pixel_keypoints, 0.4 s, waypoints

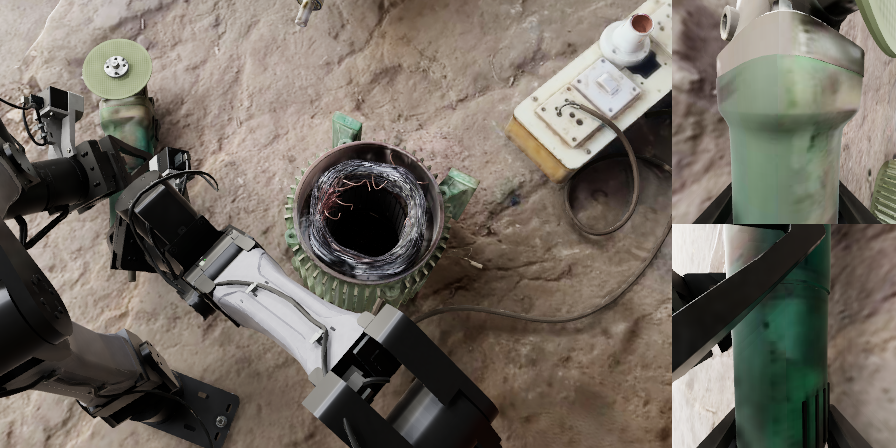R -254 18 809, -64 -9 76, 75 11 65, 57. L -272 -74 841, 50 -23 83, 78 -29 -55, 61. Camera 815, 0 -30 -95

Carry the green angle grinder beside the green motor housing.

R347541516271519510337529518 L217441500319397493275435506
